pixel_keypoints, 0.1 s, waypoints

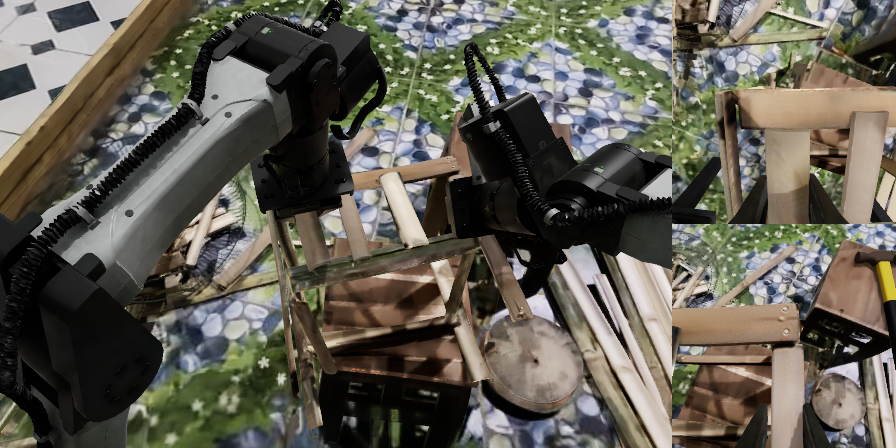R 167 -27 646, -12 -5 99, 98 -17 11, 24. L -38 -16 615, -2 43 90, 97 -21 12, 28. Camera 961, 0 -59 -80

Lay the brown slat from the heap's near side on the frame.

R672472499615473499644465499 L466406514487481511453491512
